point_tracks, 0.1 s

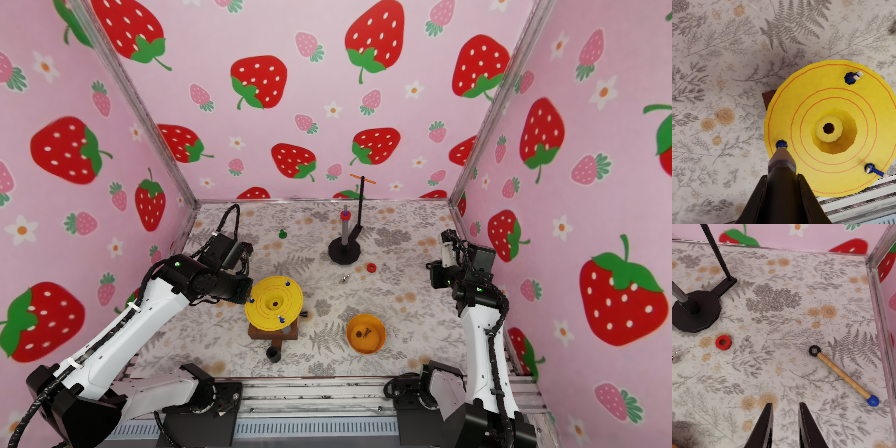R 290 118 796, -8 -15 98, 99 -9 7, 20. L -251 181 754, 11 34 93, 96 20 -19, 22. Camera 898, -1 -64 -77
0: (458.9, 279.7, 0.678)
1: (430.5, 265.7, 0.795)
2: (444.0, 264.4, 0.798)
10: (221.9, 284.4, 0.642)
11: (250.6, 292.4, 0.750)
12: (236.8, 288.7, 0.758)

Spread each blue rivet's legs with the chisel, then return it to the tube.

0: (459.0, 279.7, 0.678)
1: (430.5, 265.8, 0.795)
2: (444.0, 264.4, 0.798)
10: (222.9, 285.8, 0.647)
11: (249.6, 293.0, 0.756)
12: (239.2, 290.3, 0.762)
